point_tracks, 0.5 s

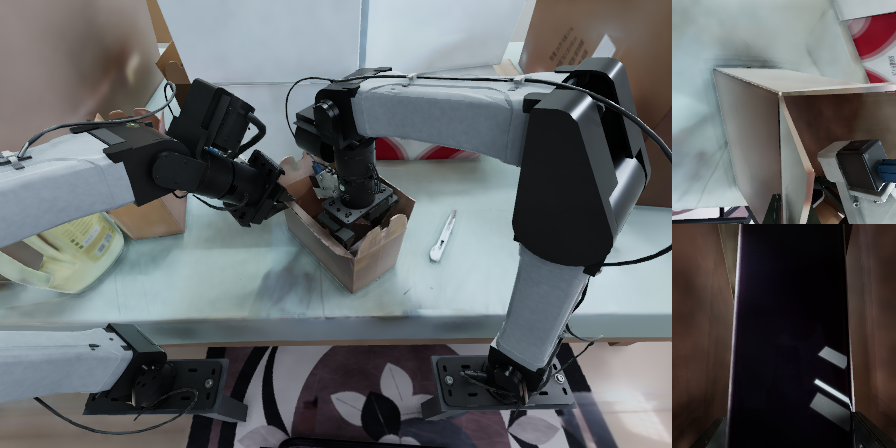R 43 18 541, 10 69 72, 75 -53 40, 75. L -85 -42 518, 48 13 87, 57 -80 -20, 12. Camera 557, -1 -60 -80
0: (356.5, 181.3, 0.454)
1: (340.4, 248.9, 0.522)
2: (378.4, 219.9, 0.560)
10: (232.2, 182.2, 0.414)
11: (291.8, 192.2, 0.515)
12: (281.7, 207.3, 0.521)

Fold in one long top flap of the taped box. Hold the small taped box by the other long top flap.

0: (357.4, 181.9, 0.455)
1: (338.6, 252.0, 0.519)
2: (382.3, 218.1, 0.563)
10: (232.2, 182.2, 0.414)
11: (289.9, 195.1, 0.516)
12: (283.6, 204.5, 0.520)
